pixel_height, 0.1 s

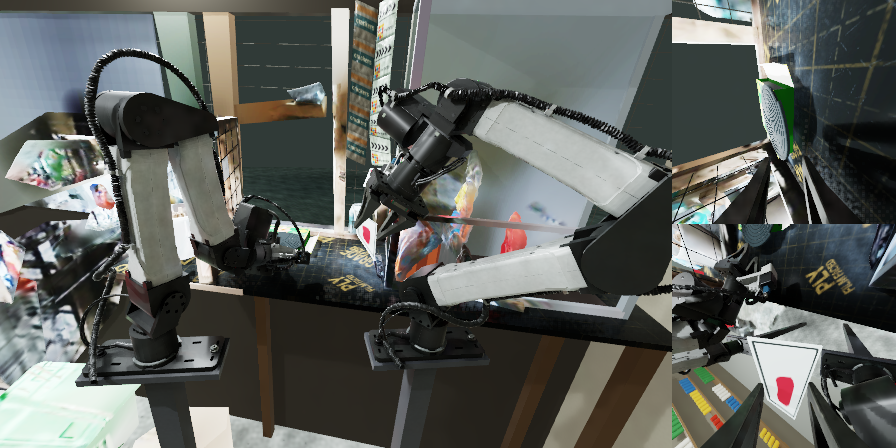R 69 201 494, -49 86 17, 87 48 8, 43. L -149 364 704, 11 42 90, -7 91 -41, 33. Camera 407, 2 37 93, 100 -5 0

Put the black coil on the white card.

R350218204520490496497 L272251043500500500500
